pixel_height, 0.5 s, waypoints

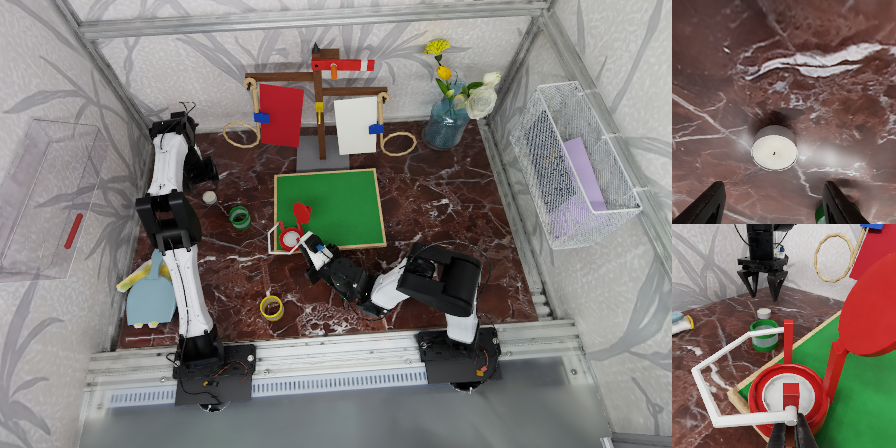R -96 876 383, -70 16 69, 70 -1 71, 8. L -397 924 596, 0 100 0, 95 0 32, 64. Camera 987, -1 89 45, 100 1 0

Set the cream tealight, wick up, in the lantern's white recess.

R302247111500500500492 L207192039500500500501
